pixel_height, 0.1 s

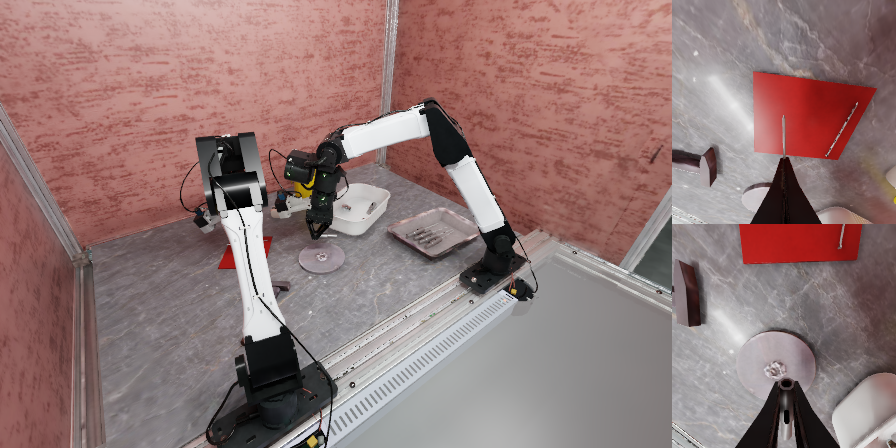R -56 486 690, -20 98 0, 0 0 100, 16. L -242 497 679, 1 100 -2, -16 2 99, 1. Camera 561, 0 55 84, 100 0 0

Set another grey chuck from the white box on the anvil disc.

R312243055500502500484 L246240065500500500499
